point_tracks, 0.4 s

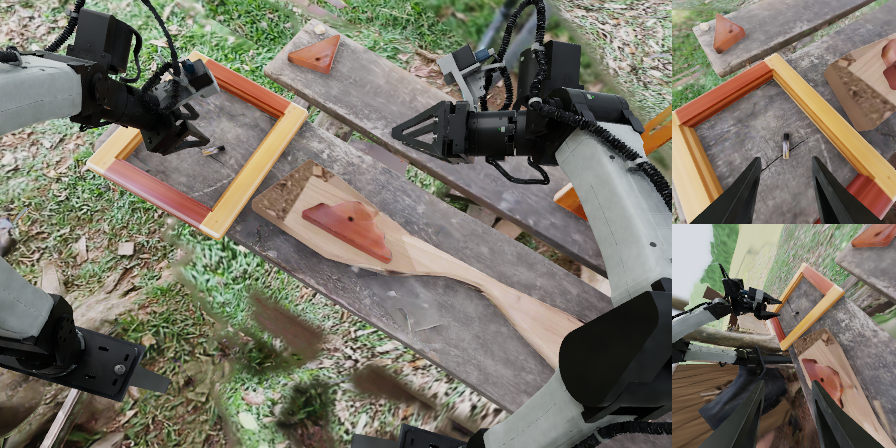R 98 -123 605, -91 -6 42, 42 0 91, 48. L -232 -161 723, 52 6 85, 41 86 -31, 50. Camera 712, 17 -39 -90
0: (497.1, 134.0, 0.554)
1: (398.9, 131.1, 0.573)
2: (412.2, 140.4, 0.636)
10: (130.9, 106.6, 0.621)
11: (203.5, 144.7, 0.713)
12: (190.6, 111.5, 0.734)

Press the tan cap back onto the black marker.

0: (497.1, 134.0, 0.554)
1: (398.8, 131.0, 0.573)
2: (412.3, 140.4, 0.636)
10: (128.4, 102.0, 0.609)
11: (202.9, 141.4, 0.700)
12: (189.8, 107.9, 0.723)
